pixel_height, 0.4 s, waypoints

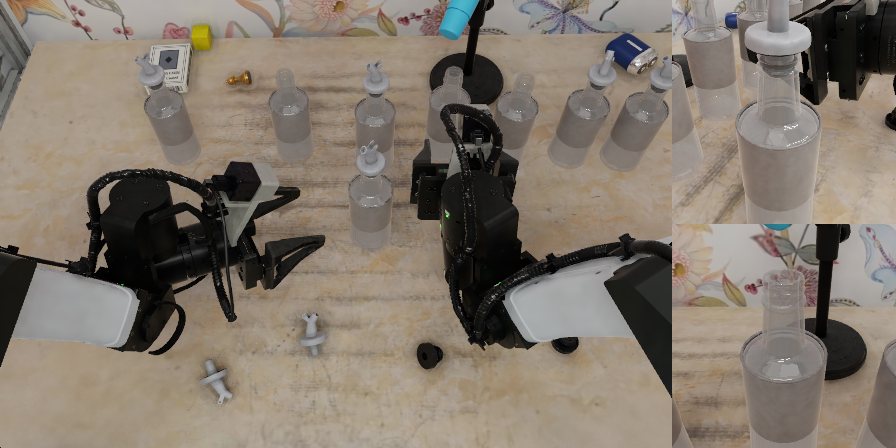R 123 594 469, 4 17 98, 100 0 -4, 70. L -65 598 377, 89 17 41, 42 -1 -91, 69. Camera 705, -4 85 52, 100 4 0

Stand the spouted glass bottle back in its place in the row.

R458149111500500500499 L326211088500497500501
